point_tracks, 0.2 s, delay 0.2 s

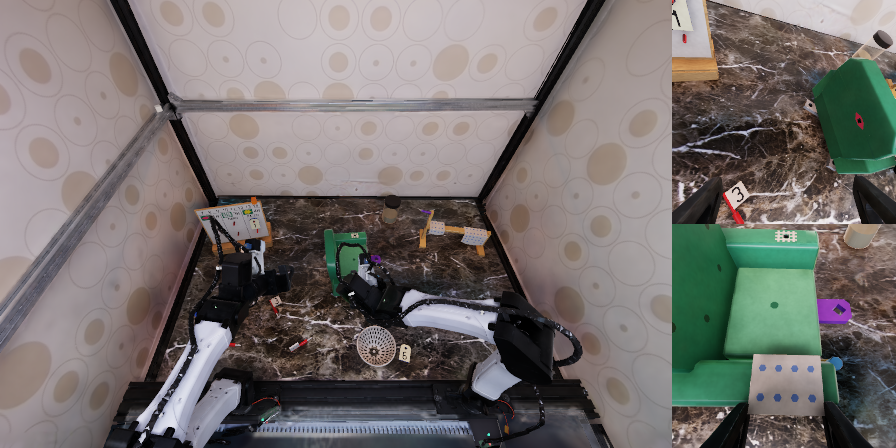R 82 182 855, -6 -13 99, 100 -8 4, 51. L -172 136 806, 30 -19 93, 94 -13 -33, 95. Camera 884, 1 -64 -77
0: (370.3, 300.8, 0.736)
1: (351.5, 285.9, 0.853)
2: (375.1, 283.7, 0.856)
10: (250.6, 289.0, 0.694)
11: (293.4, 270.6, 0.787)
12: (258.1, 273.5, 0.825)

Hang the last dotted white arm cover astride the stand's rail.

0: (386.3, 286.7, 0.708)
1: (365.5, 274.6, 0.826)
2: (388.0, 272.6, 0.829)
10: (250.6, 289.0, 0.694)
11: (293.4, 270.5, 0.787)
12: (258.1, 273.5, 0.825)
